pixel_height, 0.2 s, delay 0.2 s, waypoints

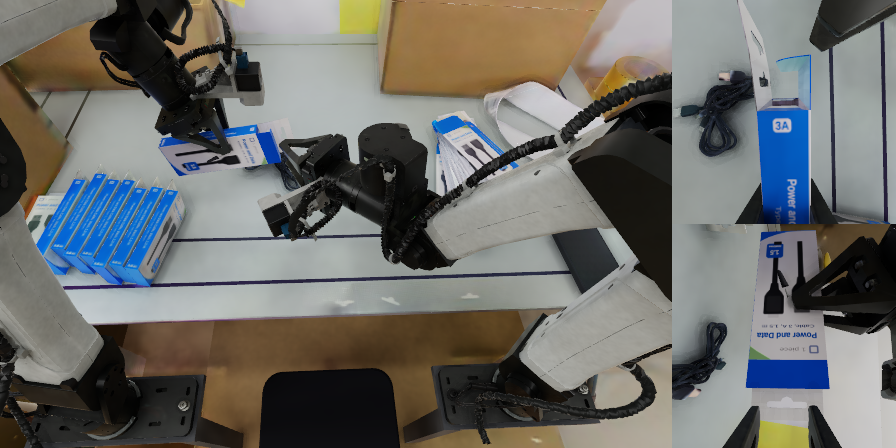R -59 400 384, -75 17 64, -16 -98 7, 32. L -162 399 410, 42 91 -2, 4 -4 -100, 22. Camera 554, 2 83 55, 100 -2 0

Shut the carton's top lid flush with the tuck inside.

R290152155501499500499 L224141154500501500497
